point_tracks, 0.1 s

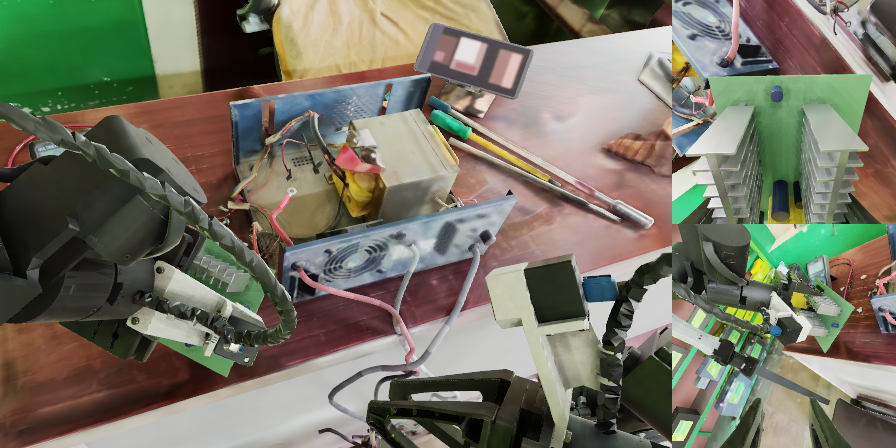R 38 113 328, -88 -20 43, 45 -7 89, 34. L -145 54 475, 15 15 98, -43 90 -7, 68. Camera 573, 12 -59 -80
0: (610.7, 486.1, 0.277)
1: (381.3, 424.6, 0.304)
2: (411.3, 391.2, 0.352)
10: (95.6, 277.3, 0.358)
11: (152.6, 328.9, 0.472)
12: (196.6, 239.6, 0.478)

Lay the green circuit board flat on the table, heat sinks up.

0: (609.2, 479.9, 0.287)
1: (388.2, 419.7, 0.320)
2: (421.3, 382.8, 0.366)
10: (112.3, 257.9, 0.375)
11: (145.9, 337.8, 0.473)
12: (174.9, 257.3, 0.500)
